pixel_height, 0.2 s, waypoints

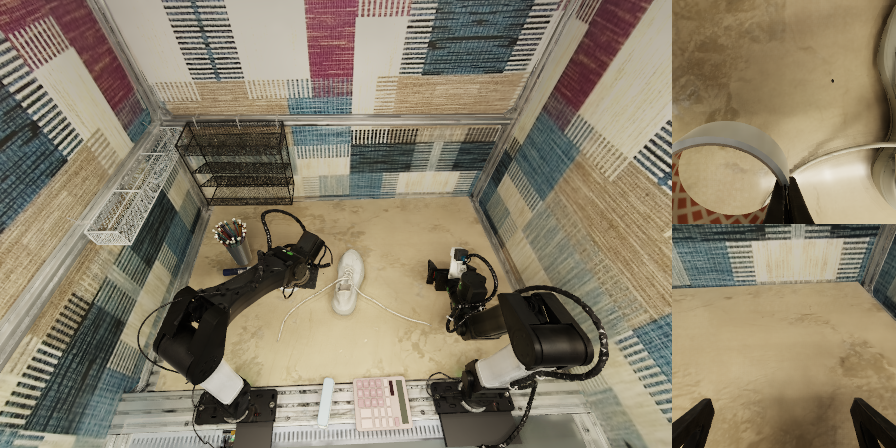R 345 786 484, 1 30 95, 100 2 -2, 93. L -112 778 430, -4 92 38, 99 10 -14, 2. Camera 879, -1 77 64, 100 1 0

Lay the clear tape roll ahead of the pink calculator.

R445264093 L308283125512497500498
